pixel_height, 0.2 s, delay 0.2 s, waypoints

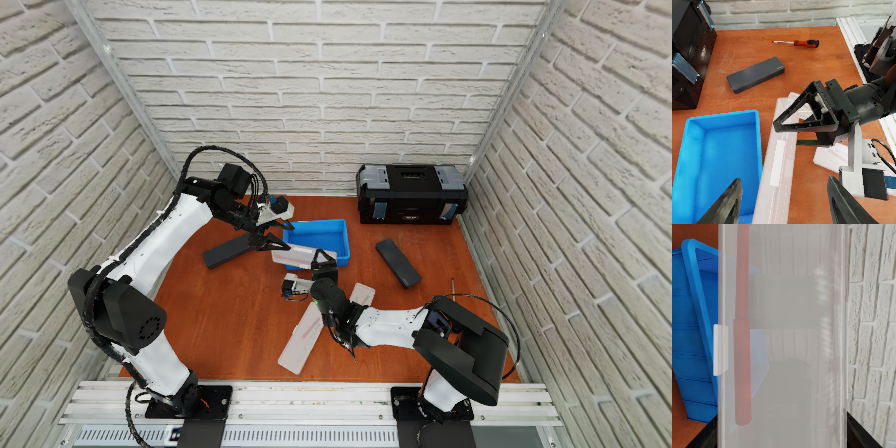R -42 638 374, -23 21 95, 1 -98 22, 68. L -121 533 384, 80 60 -4, -5 -1 -100, 60. Camera 800, 1 78 63, 100 -1 0

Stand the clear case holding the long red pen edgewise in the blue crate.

R327256192523491503459 L304237255503506500499
